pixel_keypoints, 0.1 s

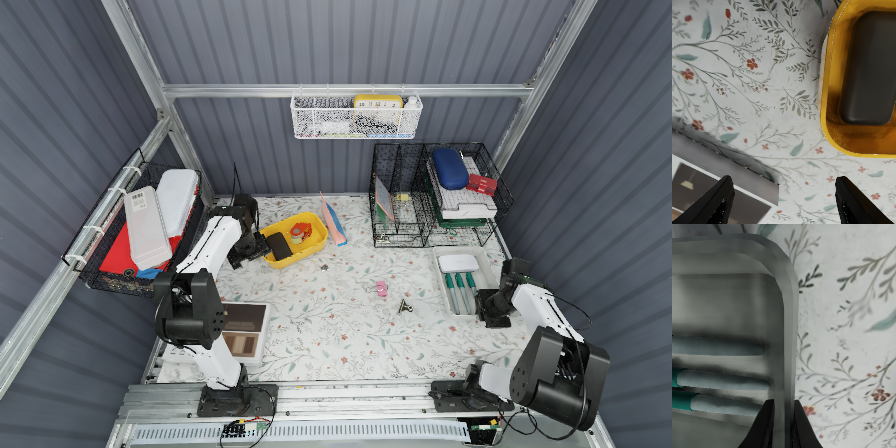R 426 269 860, -2 50 87, 1 87 -50, 11. L -259 109 895, -8 51 86, 85 -41 32, 73. Camera 895, 0 -63 -78

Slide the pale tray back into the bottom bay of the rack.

R665616497644625496645635503 L409526500430544498403562502
